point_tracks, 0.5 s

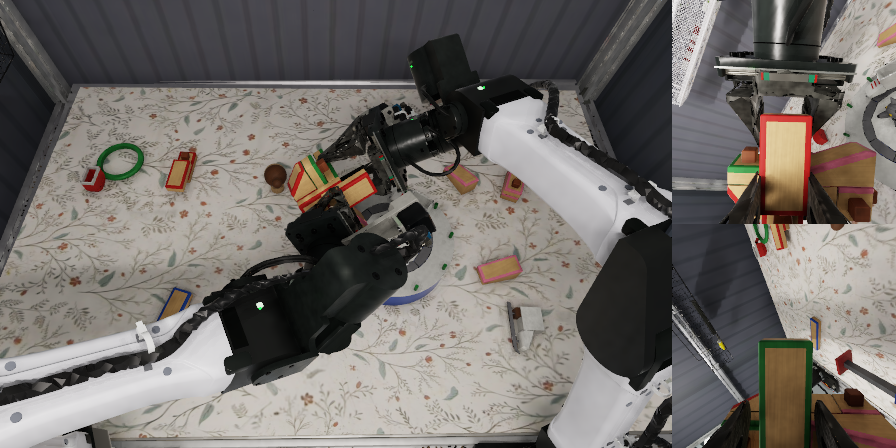R -3 -74 609, -89 29 35, 45 68 58, 46. L 4 -25 549, 9 -68 73, 46 68 57, 31. Camera 709, 2 -49 -87
0: (416.7, 139.5, 0.568)
1: (322.4, 151.8, 0.590)
2: (344.0, 187.8, 0.628)
10: (329.1, 277.8, 0.462)
11: (348.4, 217.5, 0.563)
12: (329.7, 188.8, 0.534)

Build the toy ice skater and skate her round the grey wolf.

0: (444.2, 131.4, 0.562)
1: (348.4, 145.3, 0.589)
2: (370.7, 183.0, 0.627)
10: (327.3, 275.0, 0.456)
11: (340.4, 204.4, 0.547)
12: (332.6, 193.2, 0.536)
